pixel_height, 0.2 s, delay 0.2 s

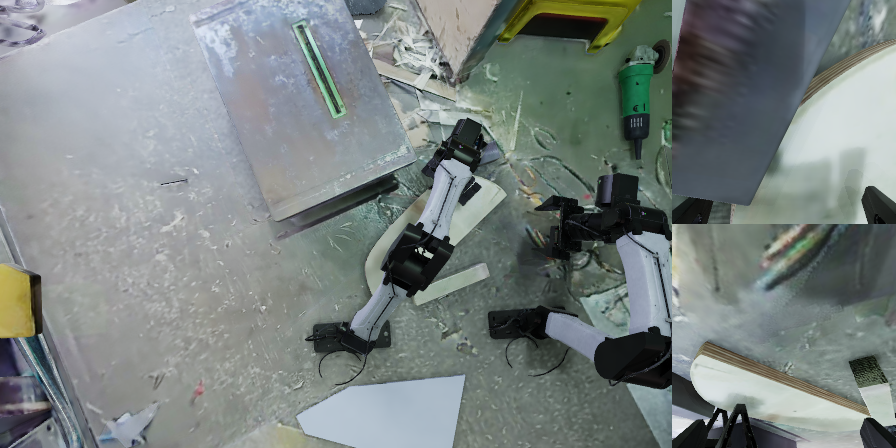R 490 954 80, -35 93 4, -14 -1 -99, 94. L 307 1039 202, 29 95 -9, 67 -27 -69, 94. Camera 1072, 0 100 10, 100 0 0

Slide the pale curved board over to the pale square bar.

R539229117500500500501 L451189028498500501501
